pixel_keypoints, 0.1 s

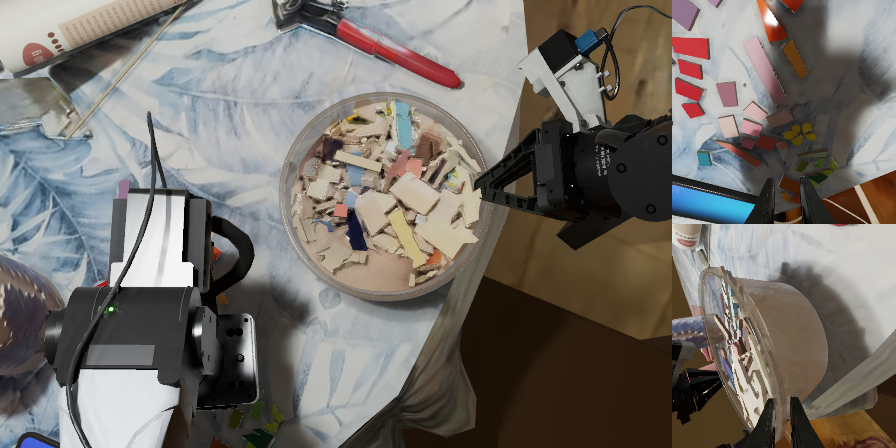R 130 -29 749, -76 14 64, 65 11 75, 13. L -108 122 738, 2 24 97, 100 -8 0, 19. Camera 807, 0 -18 -98

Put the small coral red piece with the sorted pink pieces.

R793408500647445502664452498 L383653397438622418378620420
